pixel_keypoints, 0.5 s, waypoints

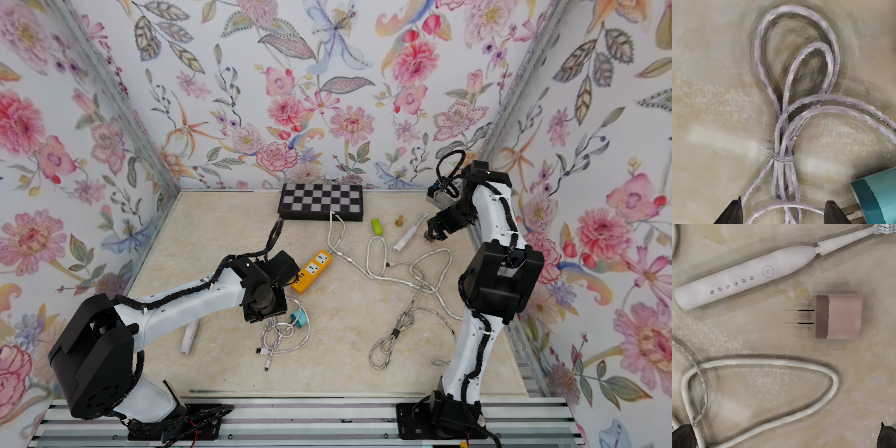R 324 17 846, -12 44 89, 85 -41 32, 91. L -180 234 757, -7 50 87, 96 -21 20, 42. Camera 796, 1 -63 -77

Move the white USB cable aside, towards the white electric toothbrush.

R628481489592522487621498492 L430611534445625528426633530
